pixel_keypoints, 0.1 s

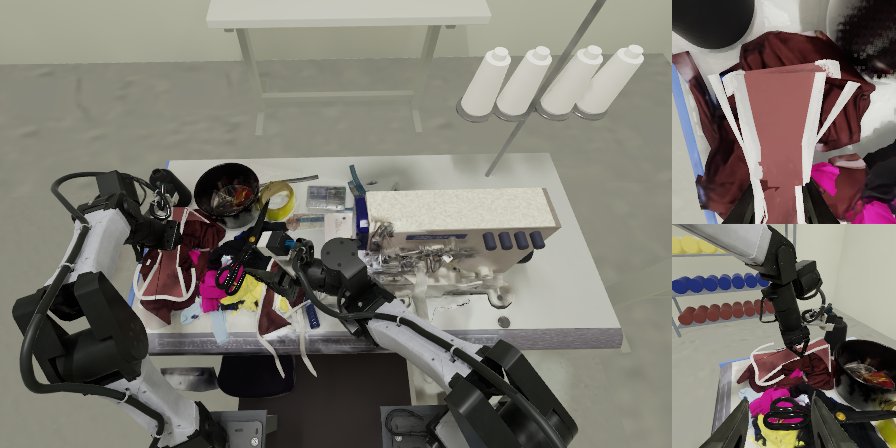R -149 67 629, -95 -19 23, 28 -84 47, 41. L -395 37 820, 3 20 98, 99 11 -5, 31. Camera 816, 0 -47 -88

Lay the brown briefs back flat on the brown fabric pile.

R481576500413579498427531502 L308516496345530496329528496
